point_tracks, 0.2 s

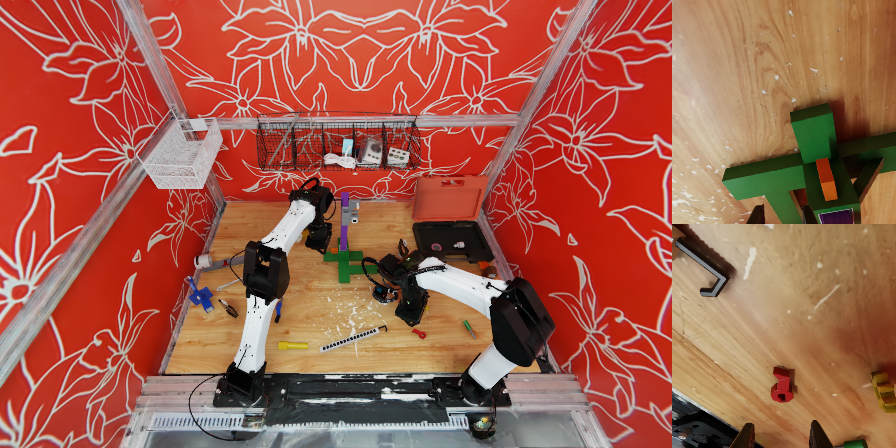R 230 286 820, 19 74 64, 50 -63 59, 30. L -42 89 953, 17 65 74, 26 -75 60, 22. Camera 881, -1 -65 -76
0: (411.9, 295.8, 0.743)
1: (409.4, 325.7, 0.805)
2: (414.8, 311.9, 0.834)
10: (316.3, 227.3, 0.864)
11: (325.6, 244.6, 0.965)
12: (322.2, 254.2, 0.940)

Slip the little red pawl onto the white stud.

0: (413.2, 298.9, 0.741)
1: (412.0, 328.2, 0.804)
2: (417.4, 314.3, 0.832)
10: (313.4, 225.2, 0.853)
11: (321.1, 240.8, 0.960)
12: (317.8, 250.8, 0.936)
